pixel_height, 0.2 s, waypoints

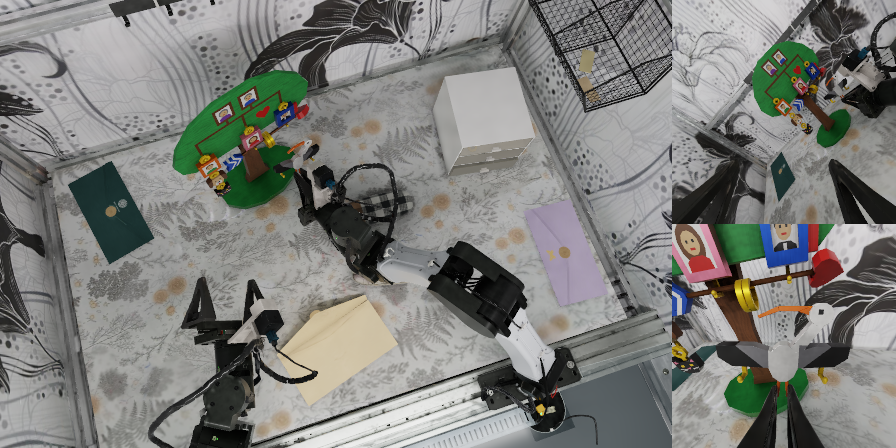R -71 990 393, -57 9 81, 81 17 56, 12. L -178 848 143, -13 1 99, 69 72 9, 91. Camera 1112, 0 96 28, 100 0 0

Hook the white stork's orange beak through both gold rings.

R299175126501500502488 L228287263500500500501
